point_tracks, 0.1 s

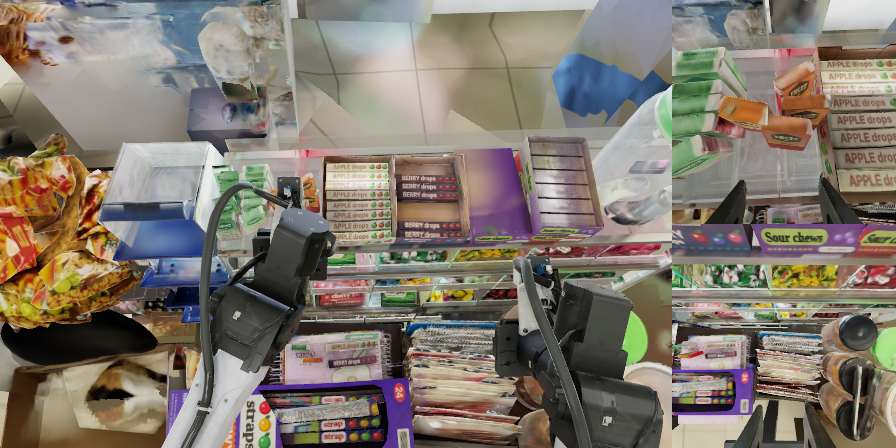R 246 147 670, -1 -9 100, 100 -4 1, 27. L -62 14 728, 1 -40 92, 100 1 -1, 49. Camera 1132, -1 -41 -91
0: (550.3, 361.1, 0.550)
1: (494.7, 329.2, 0.669)
2: (527.9, 328.0, 0.670)
10: (287.0, 271.8, 0.618)
11: (318.0, 233.3, 0.728)
12: (272.8, 232.8, 0.729)

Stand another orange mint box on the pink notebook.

0: (550.4, 361.1, 0.550)
1: (494.8, 329.2, 0.670)
2: (527.9, 328.0, 0.670)
10: (288.3, 269.1, 0.618)
11: (319.6, 230.5, 0.727)
12: (274.9, 229.6, 0.728)
